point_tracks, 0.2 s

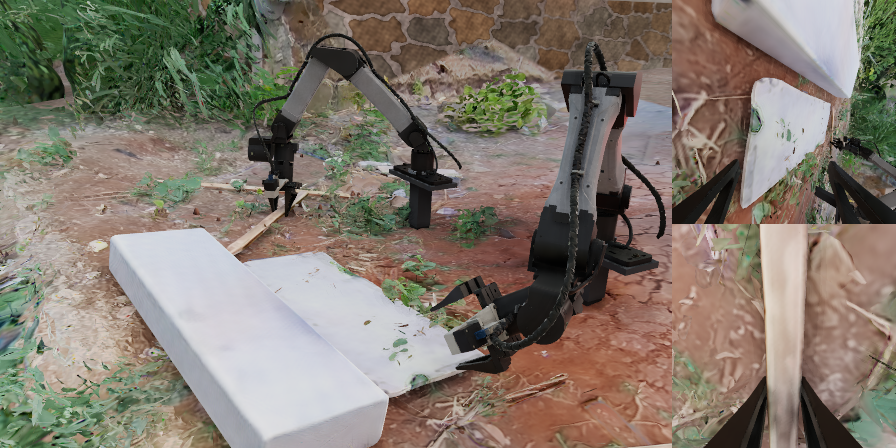R -157 -33 1683, -7 100 4, -97 -7 23, 33. L 174 169 895, -74 40 54, -38 -91 15, 91. Camera 550, 0 -94 -33
0: (283.2, 170.1, 1.679)
1: (289.5, 213.0, 1.677)
2: (271.7, 211.8, 1.689)
10: (523.6, 310.3, 0.830)
11: (436.1, 302.0, 0.903)
12: (466.5, 370.8, 0.886)

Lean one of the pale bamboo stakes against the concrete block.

0: (282.0, 149.8, 1.666)
1: (280.0, 192.4, 1.658)
2: (273.2, 191.7, 1.662)
10: (538.9, 306.1, 0.818)
11: (445.8, 310.6, 0.873)
12: (484.6, 373.5, 0.865)
